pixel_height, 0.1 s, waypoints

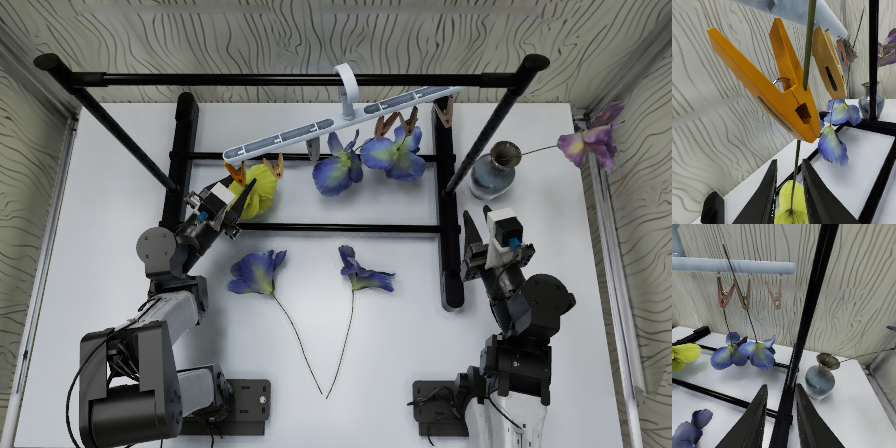R 211 733 272, -22 14 97, 97 -5 23, 30. L -167 757 350, 60 -7 80, 77 33 -55, 27. Camera 974, -1 94 33, 100 2 0

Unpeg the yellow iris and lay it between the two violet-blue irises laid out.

R478216241500501501501 L244179217500499500497
